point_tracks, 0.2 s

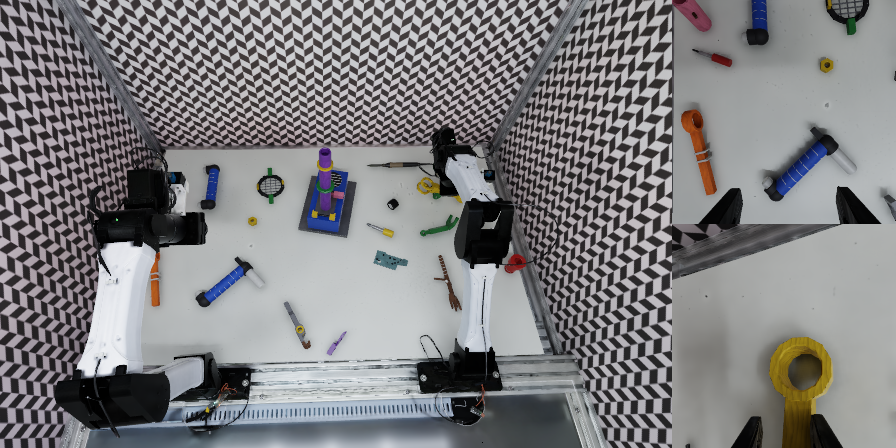R 373 -114 1090, 47 21 86, -7 98 -20, 31. L -328 12 788, -3 3 100, 100 -2 3, 60. Camera 943, 2 -49 -87
0: (448.9, 174.2, 0.988)
1: (456.5, 179.2, 1.096)
2: (456.5, 195.1, 1.085)
10: (165.4, 228.4, 0.669)
11: (207.5, 228.9, 0.790)
12: (171.5, 229.7, 0.787)

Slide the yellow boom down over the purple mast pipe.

0: (446.0, 179.3, 1.010)
1: (453.3, 185.0, 1.118)
2: (453.7, 200.5, 1.106)
10: (165.4, 228.5, 0.669)
11: (207.6, 229.0, 0.790)
12: (171.4, 229.7, 0.787)
